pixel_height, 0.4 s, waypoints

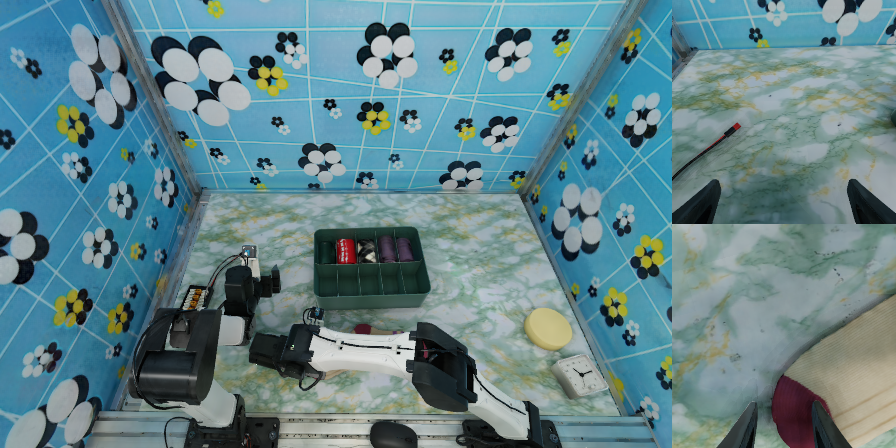R -71 851 275, 1 94 34, 97 7 -22, 38. L -220 810 504, 0 43 90, 100 3 -1, 90. Camera 879, -1 77 63, 100 1 0

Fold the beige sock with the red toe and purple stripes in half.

R310358018500500500499 L258268068
